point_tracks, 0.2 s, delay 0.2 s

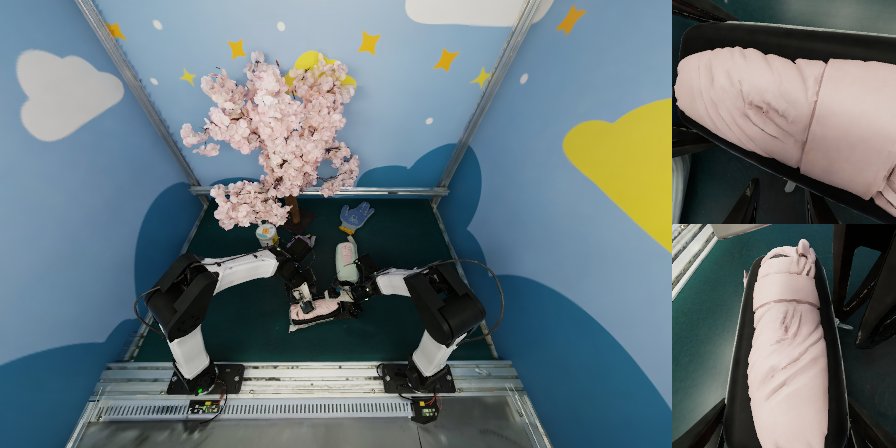R -7 285 765, -78 52 35, -23 -76 61, 81. L -88 248 784, 41 66 63, -85 53 0, 31. Camera 803, 2 -63 -78
0: (362.2, 291.7, 0.723)
1: (337.3, 320.7, 0.735)
2: (330.8, 292.2, 0.796)
10: (293.6, 276.3, 0.709)
11: (305.4, 297.2, 0.784)
12: (317.5, 289.7, 0.784)

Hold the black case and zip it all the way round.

0: (362.2, 292.6, 0.727)
1: (336.9, 315.5, 0.754)
2: (333.1, 298.6, 0.792)
10: (296.5, 276.1, 0.715)
11: (308.0, 297.3, 0.789)
12: (319.5, 290.3, 0.789)
